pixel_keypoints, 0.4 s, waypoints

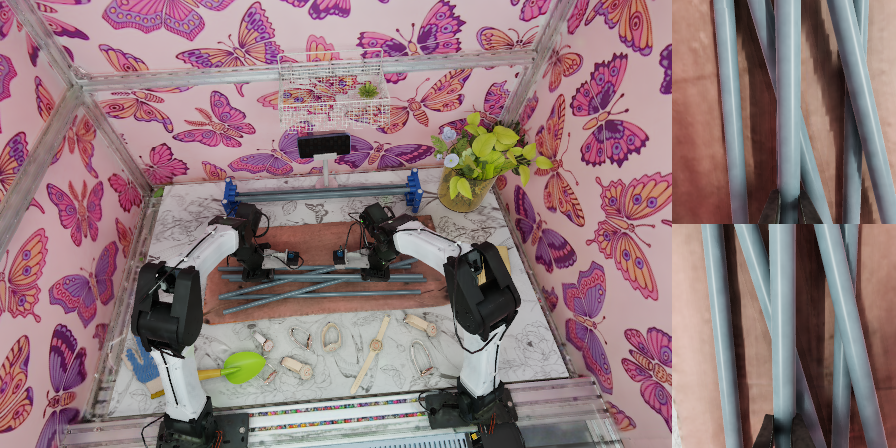R 80 139 994, -29 54 79, 1 -83 56, 12. L -180 141 998, 30 53 79, -1 83 -56, 12. Camera 943, -1 -56 -83

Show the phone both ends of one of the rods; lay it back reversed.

R548534462530572469530561463 L410536463433573470433564464
